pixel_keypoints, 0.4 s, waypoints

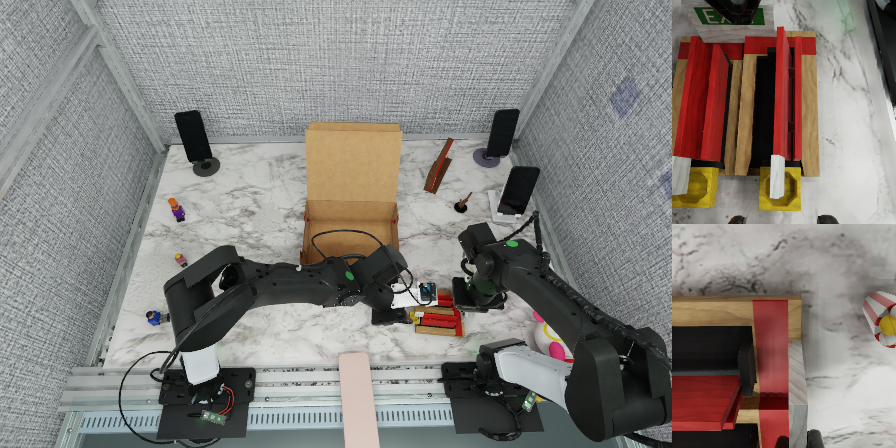R 300 193 836, 0 55 83, 100 8 -5, 6. L 160 198 810, 67 46 58, -9 83 -55, 32. Camera 856, 0 -55 -84

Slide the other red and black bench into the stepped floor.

R646593500624623500632625500 L538603496572645498572616494
